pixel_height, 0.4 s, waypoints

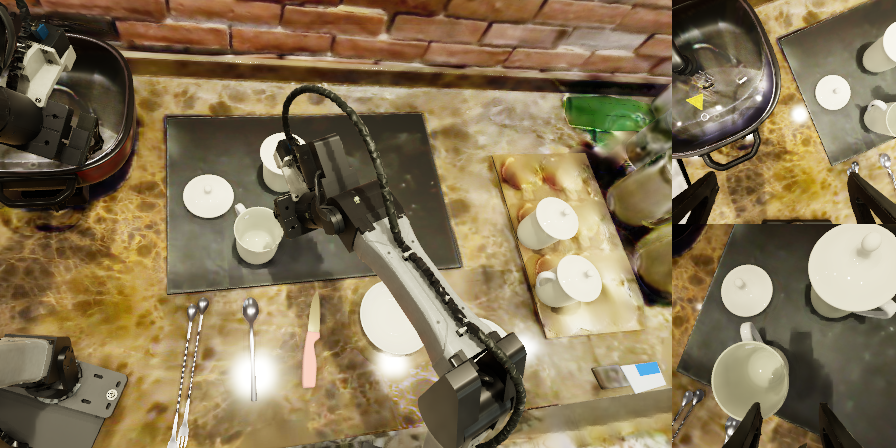R 61 702 344, -31 87 38, 87 10 49, 43. L -257 559 359, 14 89 44, 97 -3 -25, 93. Camera 862, 18 89 41, 98 -20 0

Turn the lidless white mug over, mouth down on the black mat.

R284212148500498501499
